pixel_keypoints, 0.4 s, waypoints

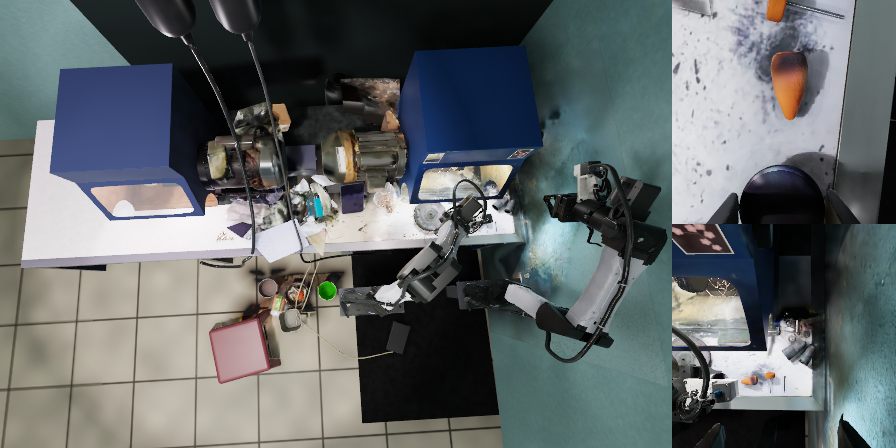R 590 -69 865, -4 -40 92, 100 -6 2, 59. L 438 10 1177, 44 7 90, 17 97 -16, 45. Camera 1190, 0 -18 -98

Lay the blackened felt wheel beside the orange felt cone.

R756486500705463500737460500 L618501512622515513619494512
